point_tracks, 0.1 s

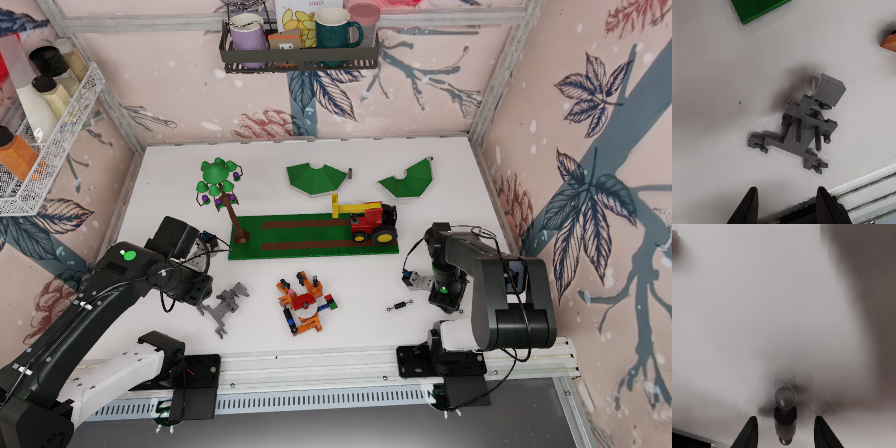R 288 203 919, 28 65 71, 45 -74 50, 35. L -302 148 815, 9 34 94, 92 32 -21, 37. Camera 893, 0 -55 -83
0: (447.2, 278.7, 0.834)
1: (446.8, 313.8, 0.905)
2: (453.1, 295.3, 0.933)
10: (174.0, 279.2, 0.703)
11: (212.0, 294.5, 0.809)
12: (190.6, 285.4, 0.821)

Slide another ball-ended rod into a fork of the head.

0: (446.9, 279.1, 0.835)
1: (446.7, 314.3, 0.906)
2: (452.9, 296.1, 0.934)
10: (174.0, 279.2, 0.703)
11: (212.2, 294.6, 0.809)
12: (190.6, 285.4, 0.821)
